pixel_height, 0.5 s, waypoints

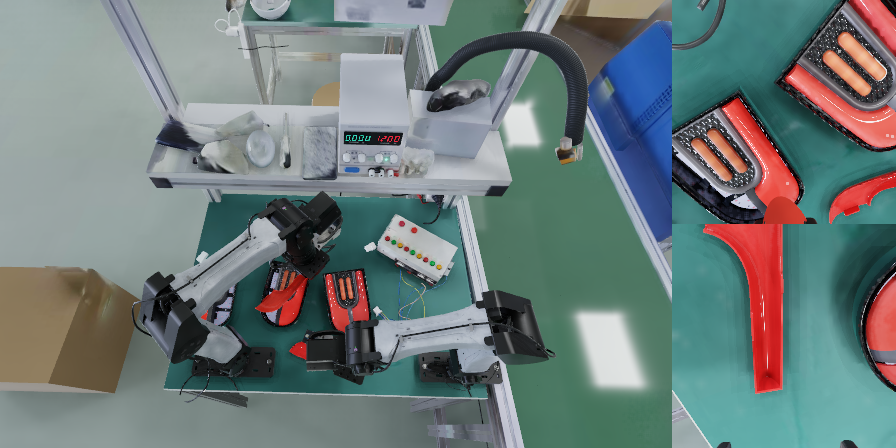R 44 885 155, -3 99 14, 36 -12 93, 49. L -57 790 339, 9 99 6, 75 -3 -66, 18. Camera 971, 1 86 50, 100 -1 0

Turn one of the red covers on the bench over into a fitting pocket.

R352359064498500497501 L314269180499500500494
